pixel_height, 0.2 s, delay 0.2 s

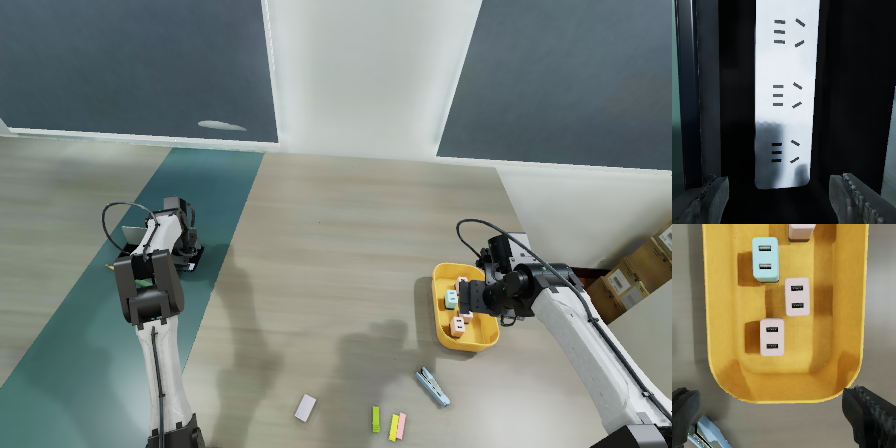R 346 656 376, 4 94 35, 99 0 -12, 69. L -449 830 615, -26 95 19, 4 -18 98, 47. Camera 838, 2 73 69, 100 -3 0

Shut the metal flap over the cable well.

R480305181500500500501 L176251049518499514498
